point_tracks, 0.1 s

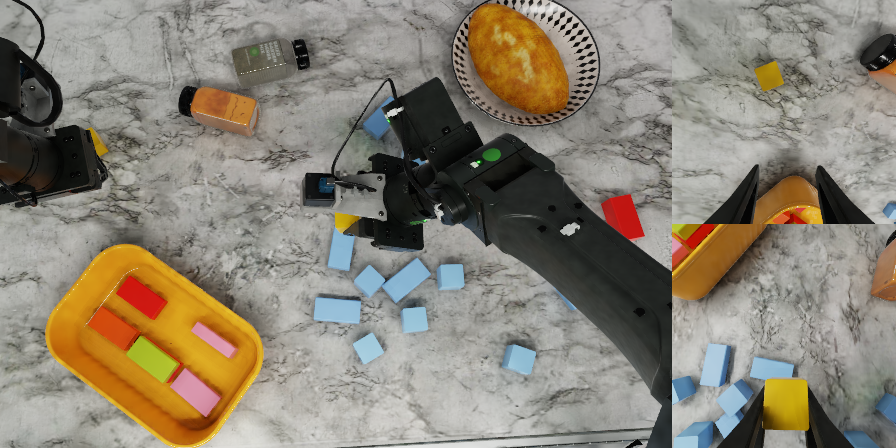R 19 -7 686, -57 20 80, -1 -97 23, 29. L -307 -58 679, 5 4 100, 98 -22 -4, 49. Camera 749, 0 -25 -97
0: (420.7, 194.7, 0.590)
1: (352.5, 238.2, 0.680)
2: (351.7, 199.3, 0.691)
10: (18.8, 160.0, 0.560)
11: (107.4, 169.2, 0.678)
12: (51.9, 182.1, 0.681)

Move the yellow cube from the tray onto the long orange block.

0: (450.9, 192.1, 0.573)
1: (378.5, 211.1, 0.673)
2: (381.0, 194.9, 0.676)
10: (12.6, 127.1, 0.571)
11: (96.7, 147.3, 0.691)
12: (43.3, 168.1, 0.688)
